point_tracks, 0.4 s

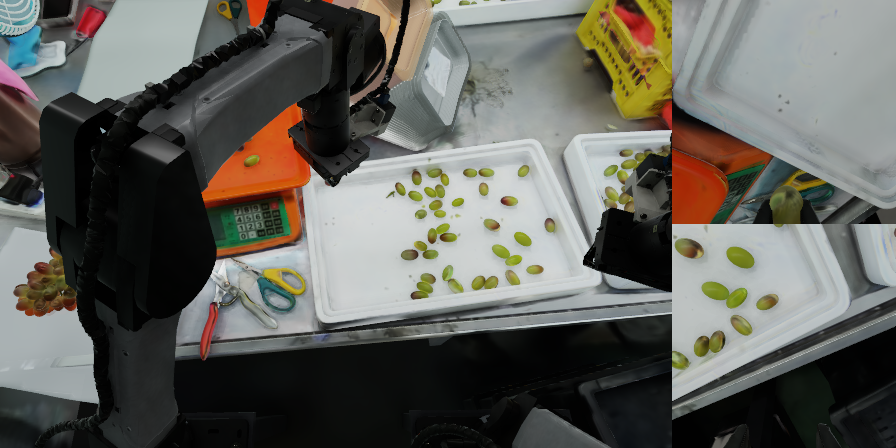R 340 50 474, 9 29 95, 94 30 -18, 34. L -8 -72 577, 3 45 89, 65 67 -36, 15. Camera 654, -4 -43 -90
0: (681.0, 240.2, 0.360)
1: (583.3, 257.1, 0.479)
2: (629.4, 270.7, 0.469)
10: (326.8, 123.1, 0.470)
11: (338.2, 184.0, 0.571)
12: (323.6, 169.8, 0.584)

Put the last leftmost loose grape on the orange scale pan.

0: (680.9, 240.3, 0.360)
1: (583.2, 257.1, 0.479)
2: (629.3, 270.7, 0.469)
10: (322.9, 117.3, 0.464)
11: (335.3, 179.0, 0.566)
12: (321.2, 165.2, 0.578)
